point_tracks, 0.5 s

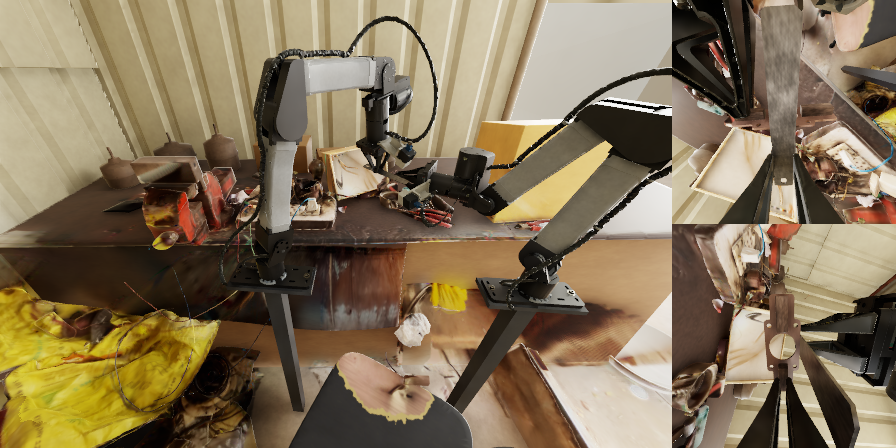R 186 -139 725, -79 -31 53, -17 -72 -67, 8. L 120 -163 723, 13 71 69, -76 52 -39, 21. Camera 491, 0 -82 -58
0: (443.5, 185.2, 0.661)
1: (401.0, 179.8, 0.734)
2: (401.1, 171.4, 0.715)
10: (377.3, 126.2, 0.640)
11: (372.8, 170.3, 0.715)
12: (382.8, 164.0, 0.732)

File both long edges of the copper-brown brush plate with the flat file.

0: (443.5, 185.2, 0.661)
1: (401.0, 178.6, 0.732)
2: (401.0, 172.7, 0.718)
10: (370.3, 126.3, 0.657)
11: (368.8, 167.8, 0.737)
12: (373.5, 164.8, 0.745)
